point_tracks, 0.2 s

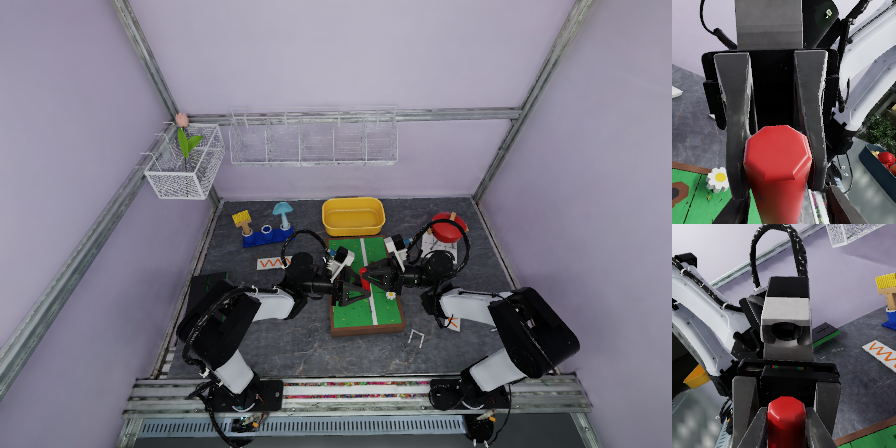R 78 132 738, -100 -5 -4, -2 -37 93, 20. L 82 175 751, 100 8 -5, -7 39 -92, 47. Camera 877, -1 -64 -77
0: (409.3, 275.3, 0.743)
1: (366.0, 277.3, 0.720)
2: (364.3, 269.3, 0.757)
10: (322.2, 284.0, 0.757)
11: (366.2, 295.8, 0.721)
12: (365.6, 281.0, 0.782)

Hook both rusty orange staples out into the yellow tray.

0: (409.4, 275.4, 0.743)
1: (365.6, 275.2, 0.729)
2: (364.8, 271.2, 0.748)
10: (322.1, 283.7, 0.758)
11: (366.2, 295.1, 0.722)
12: (365.3, 280.1, 0.785)
